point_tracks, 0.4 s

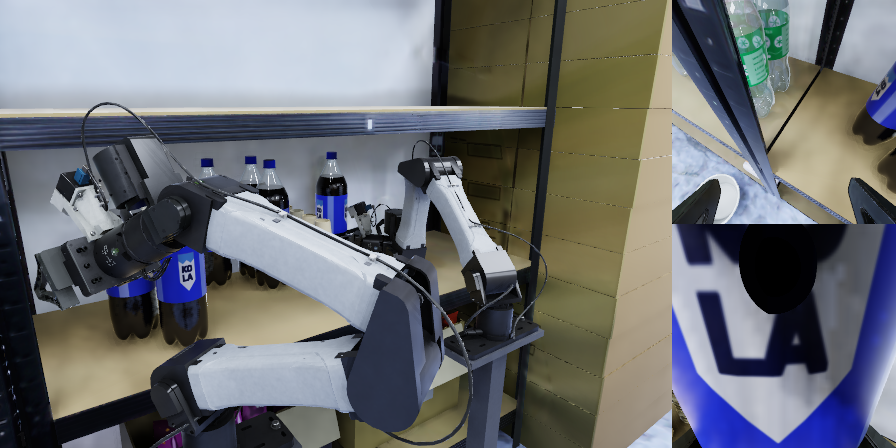R -4 46 1275, -94 -9 32, 34 -23 91, 77. L -331 69 592, -80 36 49, 43 -23 87, 92. Camera 437, 0 -97 -26
0: (376.5, 245.1, 1.237)
1: (328.4, 245.2, 1.231)
2: (340.2, 236.1, 1.320)
10: (132.8, 246.5, 0.534)
11: (115.3, 264.7, 0.641)
12: (35.1, 293.6, 0.543)

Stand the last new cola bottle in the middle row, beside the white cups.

0: (381.0, 229.7, 1.210)
1: (333.3, 227.7, 1.216)
2: (343.2, 220.3, 1.284)
10: (132.9, 246.4, 0.534)
11: (115.6, 264.6, 0.641)
12: (34.9, 293.6, 0.543)
